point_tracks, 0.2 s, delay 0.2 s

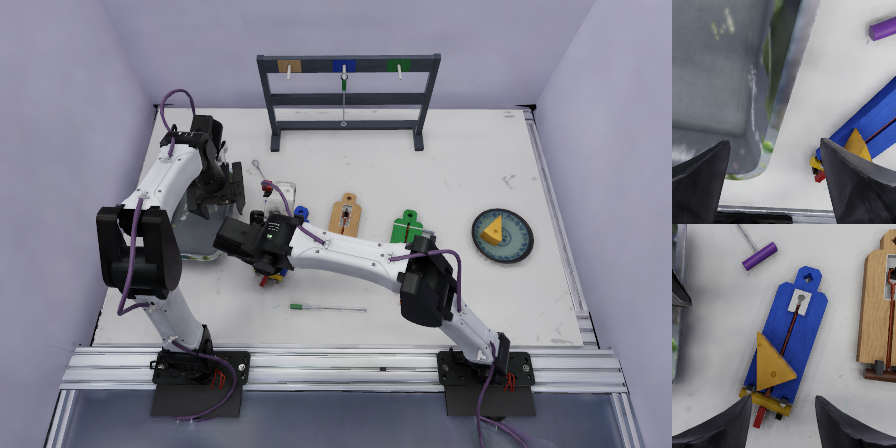R -124 42 920, -2 -28 96, 99 10 5, 53. L -264 -32 999, -2 30 95, 99 -15 7, 73. Camera 966, -1 -46 -89
0: (271.0, 264.4, 0.805)
1: (261.2, 241.8, 0.918)
2: (295.1, 245.0, 0.921)
10: (209.7, 191.2, 0.885)
11: (243.0, 207.5, 1.002)
12: (202.9, 213.4, 0.996)

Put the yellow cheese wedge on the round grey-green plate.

0: (262.9, 270.4, 0.821)
1: (258.4, 246.8, 0.937)
2: (291.5, 248.9, 0.934)
10: (209.7, 191.2, 0.885)
11: (243.2, 207.5, 1.002)
12: (202.7, 213.5, 0.996)
